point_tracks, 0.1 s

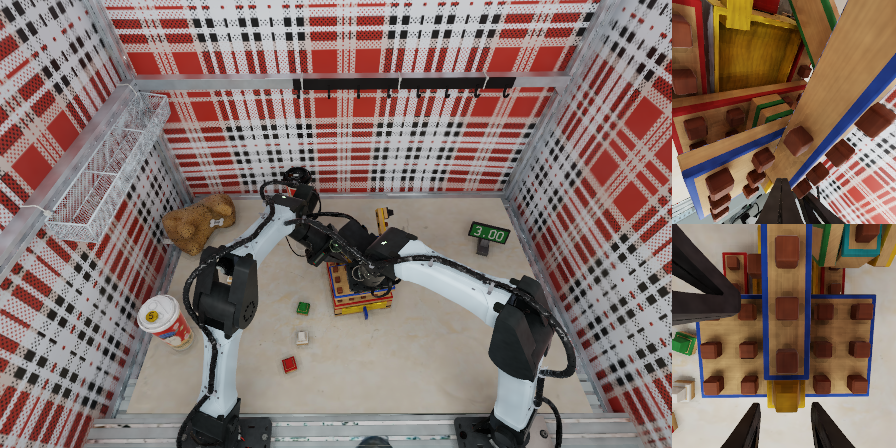R 73 142 848, -5 35 94, 98 -14 10, 36. L 21 94 900, 72 53 44, 66 -72 -22, 0. Camera 899, -1 -64 -77
0: (372.7, 270.7, 0.736)
1: (354.3, 283.3, 0.846)
2: (376.5, 279.8, 0.851)
10: (309.4, 236.0, 0.847)
11: (346.5, 257.0, 0.898)
12: (341.4, 262.3, 0.902)

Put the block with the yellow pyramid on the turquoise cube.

0: (372.6, 271.7, 0.742)
1: (354.1, 283.9, 0.851)
2: (376.4, 280.3, 0.857)
10: (309.5, 235.3, 0.832)
11: (348.7, 255.9, 0.878)
12: (343.7, 261.4, 0.883)
